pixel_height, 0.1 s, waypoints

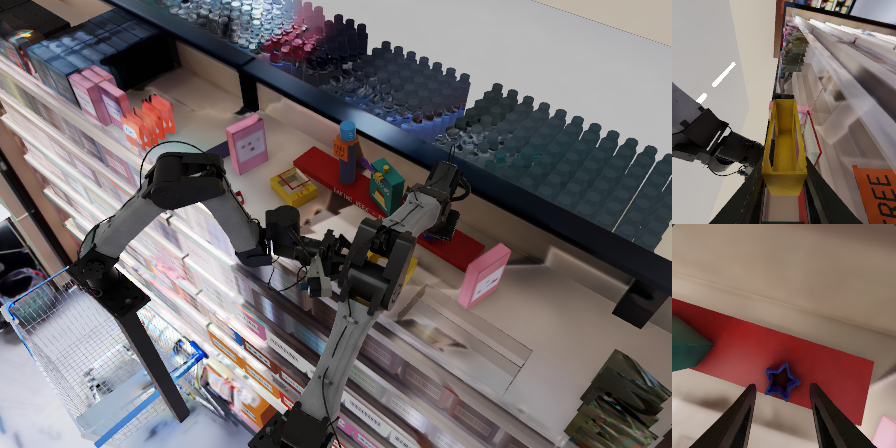R 233 958 826, 21 85 48, 92 0 -39, 57. L 54 917 683, 96 3 -29, -7 99 -13, 36. Camera 1023, 0 75 66, 100 0 0

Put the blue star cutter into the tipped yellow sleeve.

R433232040498499502500 L362265107500500500464
